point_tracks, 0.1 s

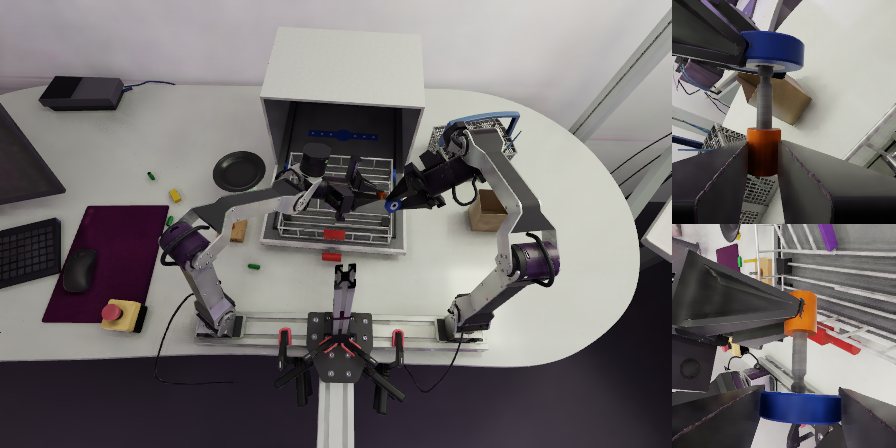R 138 -50 813, -79 41 47, 61 40 68, 40. L 104 -73 848, 94 5 33, -22 83 51, 16. Camera 920, 1 -48 -88
0: (443.1, 178.1, 0.757)
1: (388.7, 196.5, 0.792)
2: (401.4, 207.9, 0.833)
10: (332.0, 189.8, 0.808)
11: (376.7, 200.4, 0.857)
12: (381.0, 187.2, 0.839)

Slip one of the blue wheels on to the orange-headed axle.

0: (441.5, 176.8, 0.761)
1: (391.8, 199.1, 0.810)
2: (396.1, 202.9, 0.824)
10: (332.1, 190.0, 0.806)
11: (377.9, 197.6, 0.851)
12: (380.2, 190.4, 0.841)
